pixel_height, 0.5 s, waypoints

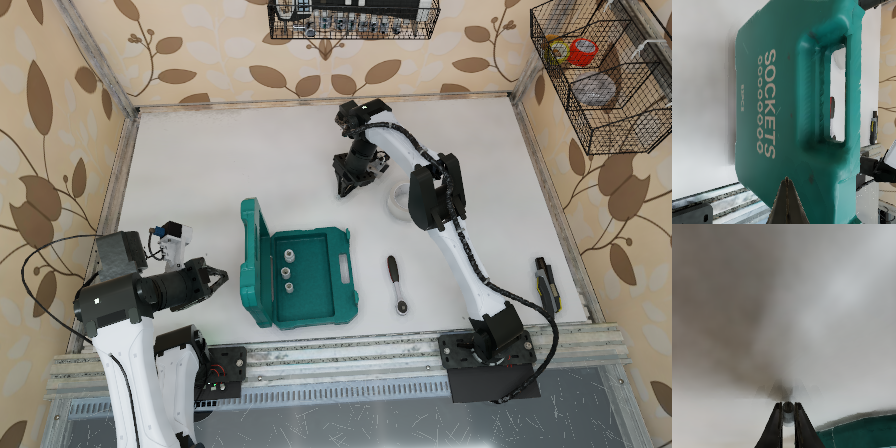R 22 896 594, -31 92 -25, 55 -4 -84, 8. L -209 717 287, 55 68 48, 75 -66 8, 0. Camera 917, 0 87 49, 100 0 0

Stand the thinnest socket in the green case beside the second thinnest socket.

R326191077533462514495 L222277200500500500500
